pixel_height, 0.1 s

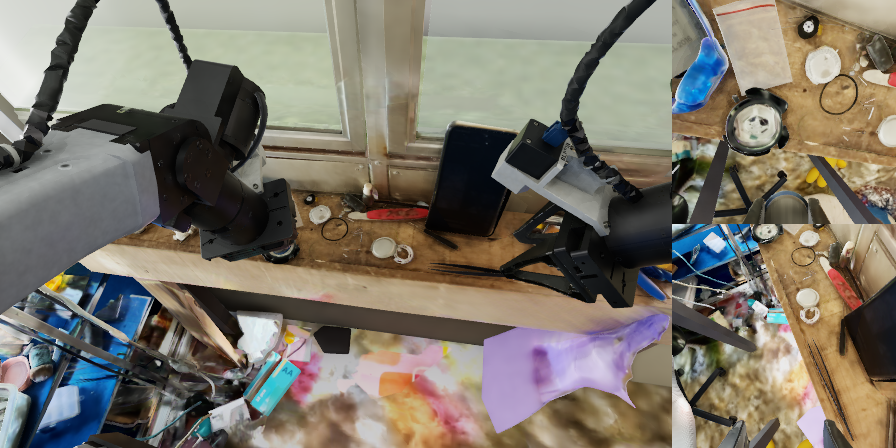R 141 387 179, -61 77 20, 48 16 86, 43. L -111 458 240, 19 96 21, 97 -21 11, 24. Camera 536, -8 87 49, 100 9 0

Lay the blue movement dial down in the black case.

R543266143501495485501 L272234068513501515495
